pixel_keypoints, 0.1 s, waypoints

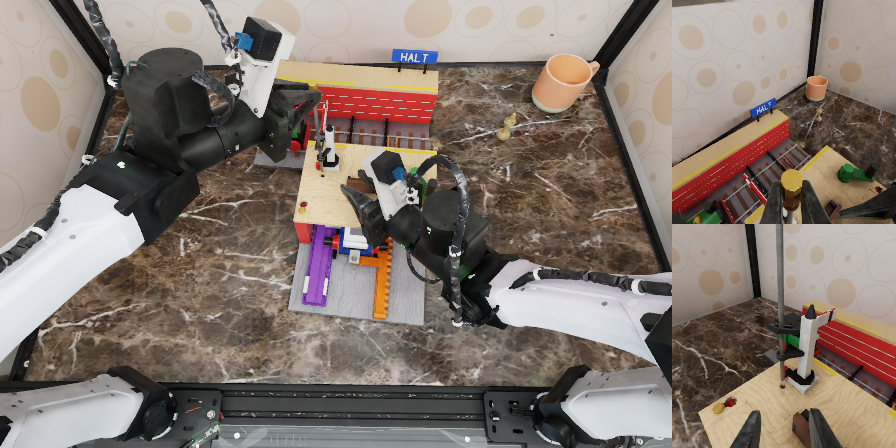R 32 -60 617, -64 -57 51, 75 -61 26, 33. L -37 -166 519, 72 -48 50, 67 66 -34, 12. Camera 702, -3 -43 -90

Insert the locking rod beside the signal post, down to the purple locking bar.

R578508497507458498534426500 L395366515477321517468308509
